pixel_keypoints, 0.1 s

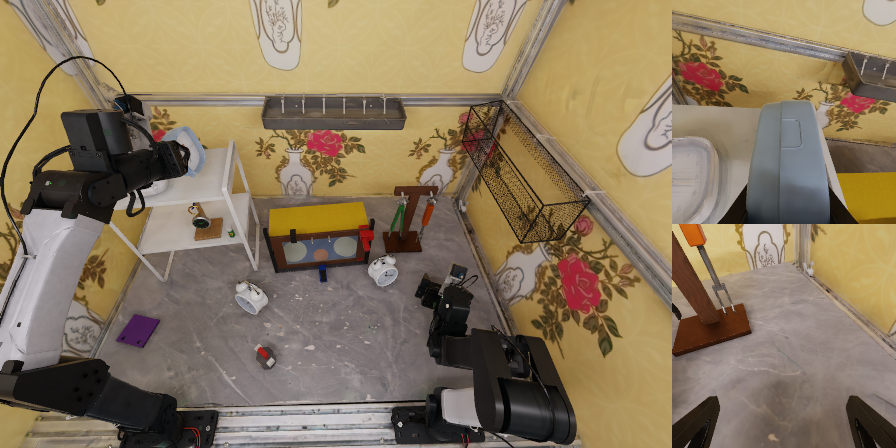R 307 170 820, 25 -43 87, 95 29 -13, 92. L -341 -149 600, 3 -44 90, 98 -14 -10, 39. Camera 801, 1 -65 -76

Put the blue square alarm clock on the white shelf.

R608630500 L311417571346388554338391548
